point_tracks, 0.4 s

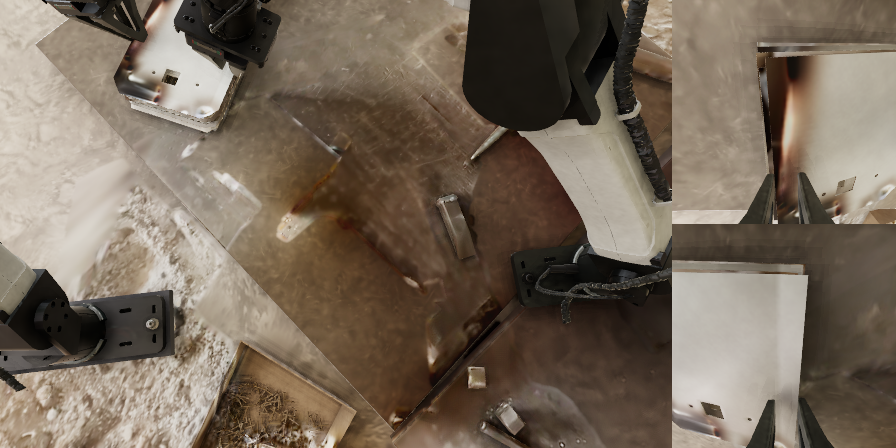R -140 -211 519, -25 16 96, 92 35 18, 16. L -272 -258 527, 27 30 91, 91 24 -35, 17. Camera 516, -1 -21 -98
0: (228.9, -0.3, 0.405)
1: (216.7, 57.8, 0.516)
2: (243.4, 69.4, 0.523)
10: (48.2, -53.1, 0.417)
11: (142.9, 32.2, 0.521)
12: (122.8, 30.4, 0.533)

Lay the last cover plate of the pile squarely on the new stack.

0: (216.3, -9.0, 0.405)
1: (197.9, 43.2, 0.513)
2: (224.4, 56.2, 0.523)
10: (57.6, -46.7, 0.420)
11: (155.2, 37.6, 0.515)
12: (137.6, 37.9, 0.531)
